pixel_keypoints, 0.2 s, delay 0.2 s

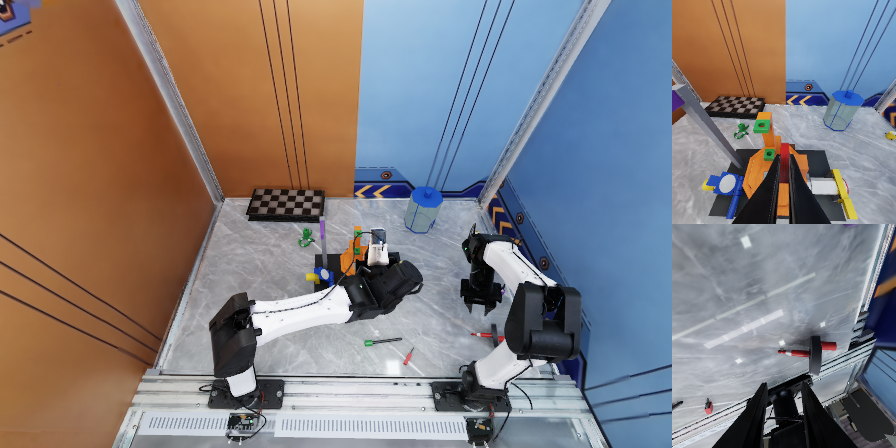R 422 255 829, 19 83 52, 91 5 -42, 34. L 97 67 755, -2 -57 82, 100 -2 1, 9. Camera 897, -1 -64 -77

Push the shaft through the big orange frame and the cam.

R649592506646634494664635495 L542586500539537500532537500
